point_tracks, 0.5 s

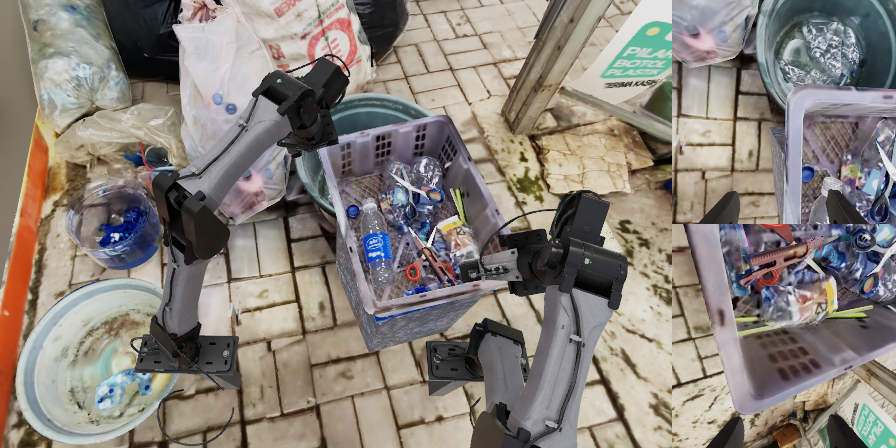R 315 65 739, -1 4 100, -18 -98 3, 52. L -49 -176 875, 4 6 100, 95 -31 -2, 55. Camera 908, -2 -48 -88
0: (542.7, 263.4, 0.619)
1: (512.2, 278.9, 0.738)
2: (504.6, 240.0, 0.740)
10: (306.8, 126.0, 0.755)
11: (329.7, 137.2, 0.874)
12: (296.8, 148.3, 0.876)

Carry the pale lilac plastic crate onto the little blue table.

done
